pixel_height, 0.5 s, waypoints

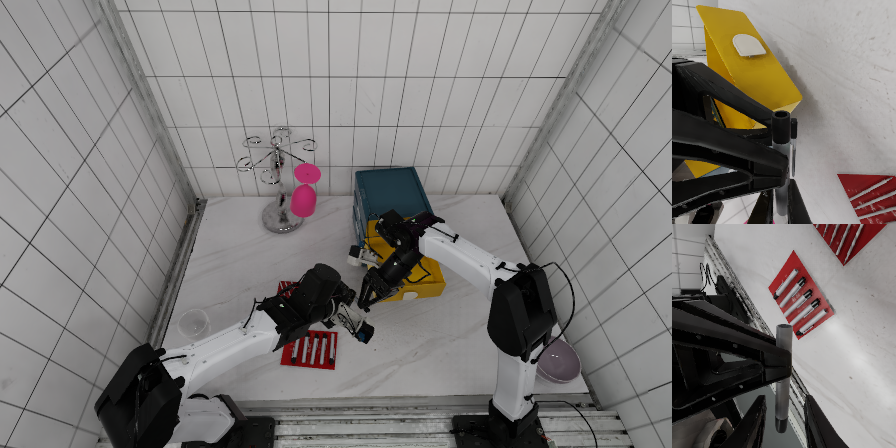R 75 737 376, -58 71 -40, 51 70 49, 31. L 39 738 394, 56 63 54, -45 78 -43, 9. Camera 906, 0 77 64, 100 -1 0

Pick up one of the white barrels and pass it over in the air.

R365302169500500500469 L350296168500500500491
